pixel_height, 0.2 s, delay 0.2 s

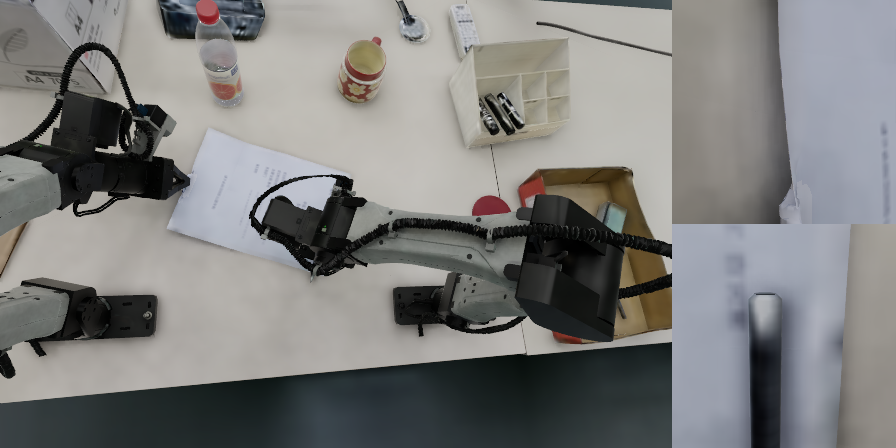R 77 682 125, 6 99 16, 97 -2 -23, 29. L -187 666 231, 51 83 24, 86 -46 -24, 9. Camera 700, 14 96 23, 99 -14 0

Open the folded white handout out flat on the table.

R323241034500502501489 L182181034500500499491
